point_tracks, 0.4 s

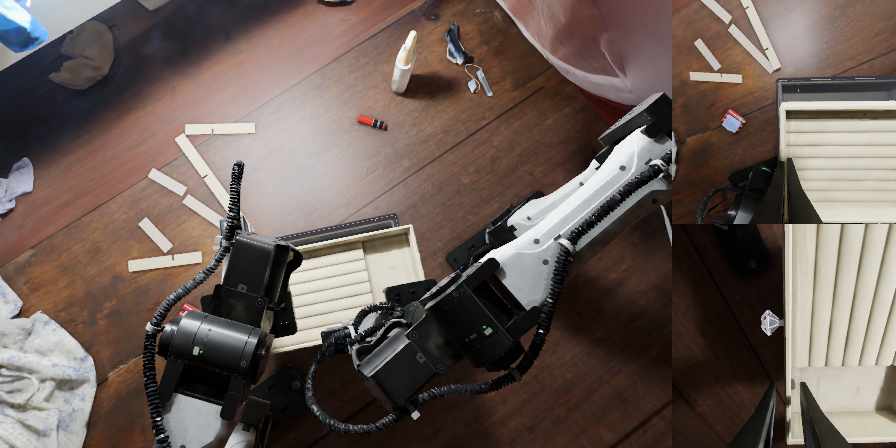R 82 136 688, -18 20 96, -19 -97 17, 24. L -103 102 685, -4 -4 100, 98 -19 3, 3. Camera 856, 0 -19 -98
0: (429.8, 325.7, 0.572)
1: (401.3, 343.7, 0.684)
2: (394.3, 310.0, 0.692)
10: (245.2, 322.0, 0.565)
11: (266.1, 299.5, 0.685)
12: (249.0, 303.0, 0.684)

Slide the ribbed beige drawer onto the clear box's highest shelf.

0: (431.6, 322.2, 0.575)
1: (401.1, 333.5, 0.688)
2: (397.8, 318.4, 0.692)
10: (245.6, 321.9, 0.565)
11: (265.5, 299.5, 0.685)
12: (250.5, 302.4, 0.684)
